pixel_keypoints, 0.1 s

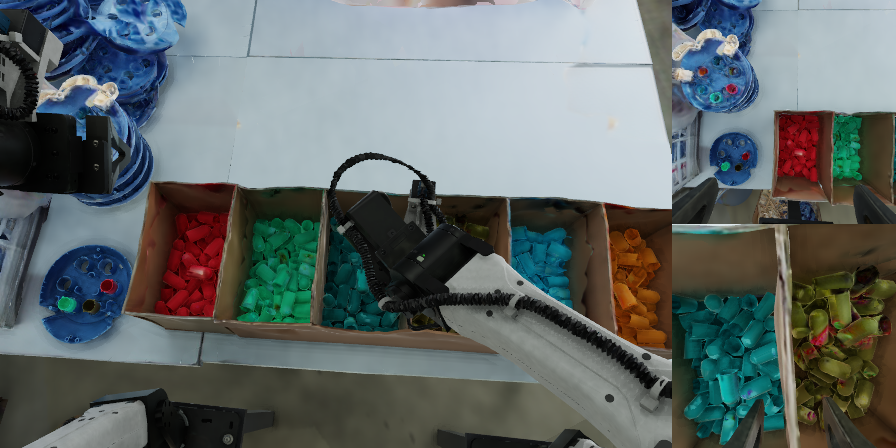R 107 61 666, 13 2 99, 99 10 -13, 43. L -264 -73 479, 9 -15 99, 99 7 -8, 94. Camera 784, -4 -36 -93

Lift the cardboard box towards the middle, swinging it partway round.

R576565544551561534588565540
